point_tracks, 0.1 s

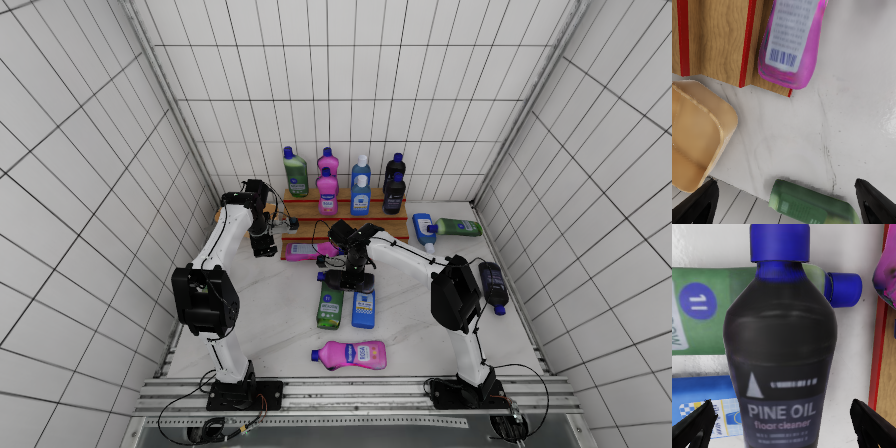R 46 172 889, -11 55 83, 12 -82 56, 92. L -222 57 876, 2 41 91, 28 88 -39, 91. Camera 889, -1 -64 -76
0: (356.1, 260.1, 0.790)
1: (348.3, 292.5, 0.858)
2: (351.3, 261.0, 0.921)
10: (256.8, 226.8, 0.767)
11: (270.6, 257.3, 0.854)
12: (264.3, 226.5, 0.898)

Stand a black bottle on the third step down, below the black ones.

0: (352.5, 263.8, 0.822)
1: (347.3, 296.4, 0.885)
2: (349.9, 266.1, 0.952)
10: (256.7, 226.8, 0.766)
11: (270.6, 257.4, 0.854)
12: (264.3, 226.3, 0.898)
